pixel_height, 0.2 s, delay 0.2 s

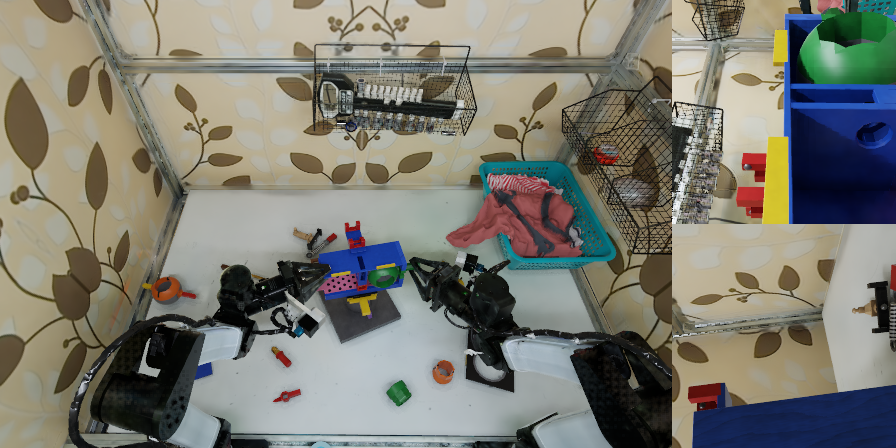R 164 726 469, -64 11 76, 1 99 -14, 27. L -34 692 435, 91 0 41, 1 100 -1, 15. Camera 893, -1 78 63, 100 2 0

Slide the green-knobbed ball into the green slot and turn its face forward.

R415268161497499499501 L325272200500500500501
